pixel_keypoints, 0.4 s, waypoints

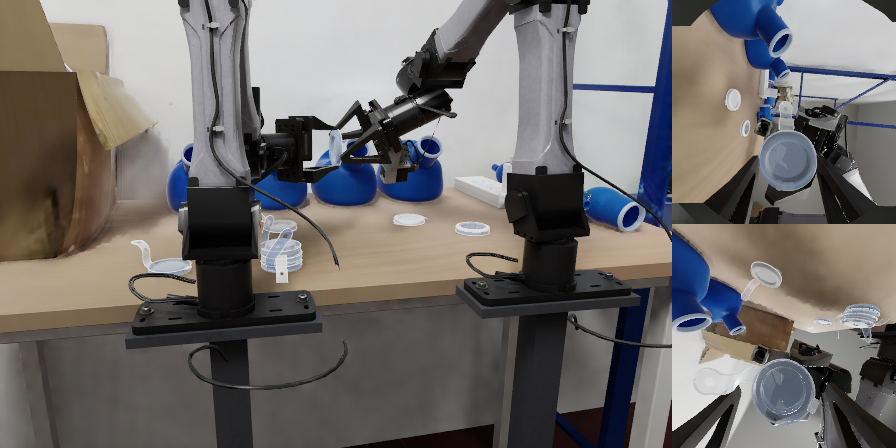R 11 -135 920, -90 43 5, 21 53 -82, 90. L -11 -131 913, 78 -13 61, -2 -98 -18, 62. Camera 276, 0 -96 -26

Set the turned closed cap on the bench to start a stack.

R569342501503375484511399520 L434393500493358502494418499
